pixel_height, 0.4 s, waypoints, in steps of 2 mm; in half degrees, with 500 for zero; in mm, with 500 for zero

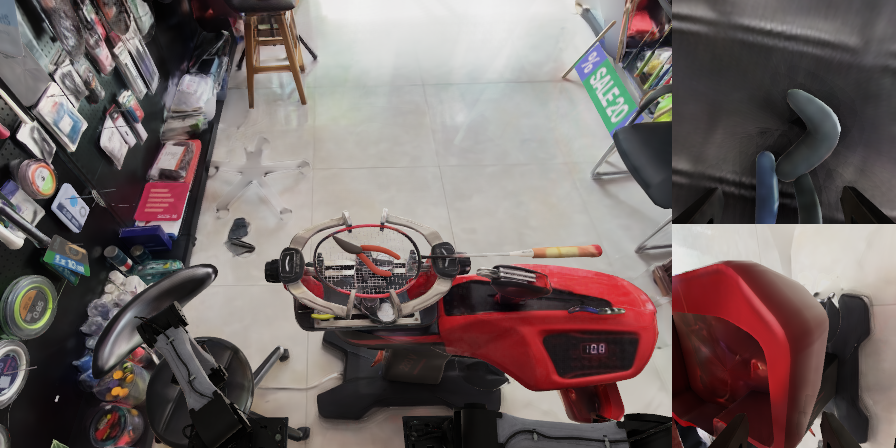R 650 1161 136, 18 78 60, -10 62 -78, 46. L -429 1338 260, -37 93 2, 11 2 99, 74. Camera 1902, -2 83 55, 100 2 0

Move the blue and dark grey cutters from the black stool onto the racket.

R596421363498500495499 L209390273501502498499
